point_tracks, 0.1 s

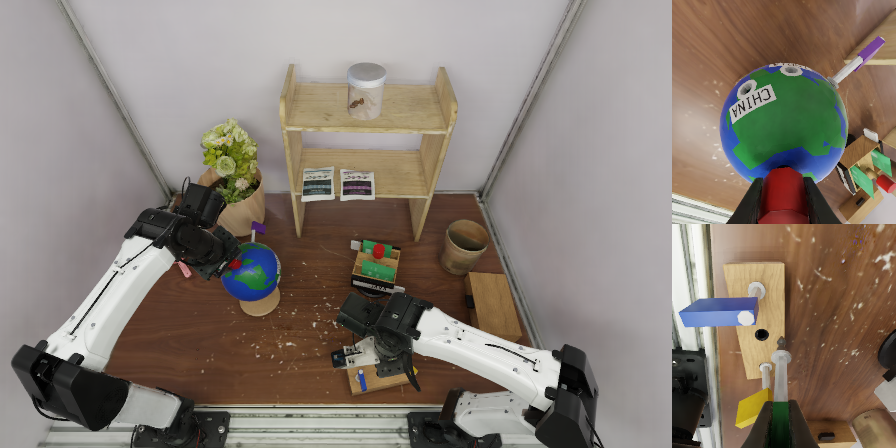R 112 289 740, 8 52 85, -18 -83 52, 9. L -238 87 772, 19 33 92, 64 -76 15, 29. Camera 883, 0 -64 -77
0: (389.6, 343.1, 0.637)
1: (388.2, 361.6, 0.732)
2: (384.8, 348.0, 0.747)
10: (204.1, 247.7, 0.661)
11: (240.0, 253.4, 0.775)
12: (225.4, 269.9, 0.768)

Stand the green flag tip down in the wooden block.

0: (389.1, 347.4, 0.637)
1: (391.4, 366.0, 0.729)
2: (388.9, 356.6, 0.741)
10: (204.1, 247.6, 0.661)
11: (237.7, 256.0, 0.774)
12: (227.8, 267.2, 0.769)
